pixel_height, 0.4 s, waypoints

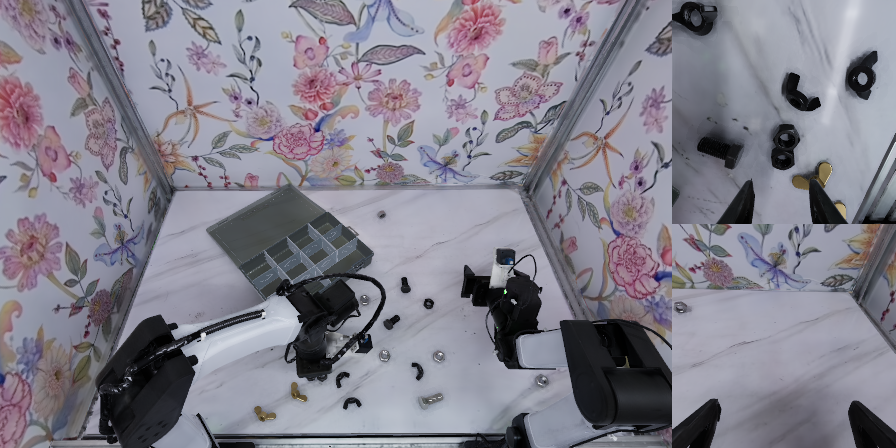R 355 774 504, 6 31 95, 100 -4 -5, 94. L -47 802 295, 5 100 1, 12 1 -99, 41. Camera 870, -1 76 64, 100 1 0

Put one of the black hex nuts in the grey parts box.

R487271096 L311367061499499506499
